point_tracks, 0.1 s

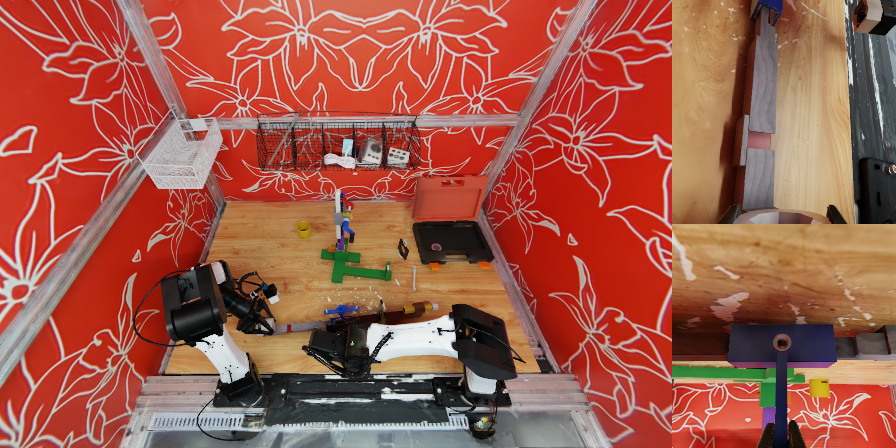R 20 292 813, -8 -7 99, -99 10 -7, 6. L -200 310 827, 74 61 30, 9 34 -93, 48. Camera 881, -1 -65 -76
0: (347.4, 341.8, 0.693)
1: (346.9, 321.1, 0.814)
2: (338.3, 322.2, 0.812)
10: (237.1, 305.2, 0.792)
11: (268.8, 333.7, 0.796)
12: (271.7, 318.3, 0.859)

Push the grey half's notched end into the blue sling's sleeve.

0: (347.3, 341.7, 0.694)
1: (345.8, 321.2, 0.814)
2: (339.2, 322.0, 0.812)
10: (241.9, 304.9, 0.793)
11: (274.6, 328.0, 0.817)
12: (275.5, 322.6, 0.839)
